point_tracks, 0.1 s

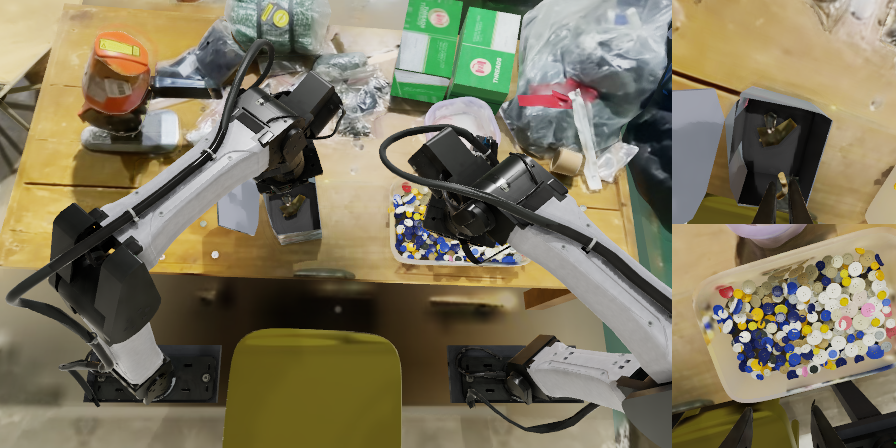R 180 -5 731, 8 6 100, 96 28 -9, 36. L -78 -77 791, -2 13 99, 94 -32 6, 6. Camera 851, 0 -32 -95
0: (468.3, 214.3, 0.611)
1: (435.1, 215.7, 0.733)
2: (470.5, 225.7, 0.728)
10: (282.6, 158.4, 0.672)
11: (296.5, 175.2, 0.792)
12: (281.5, 180.2, 0.790)

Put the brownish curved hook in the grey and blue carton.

0: (468.2, 214.2, 0.611)
1: (435.1, 215.8, 0.733)
2: (470.5, 225.7, 0.728)
10: (285.1, 165.5, 0.684)
11: (293.8, 182.4, 0.804)
12: (282.2, 185.1, 0.802)
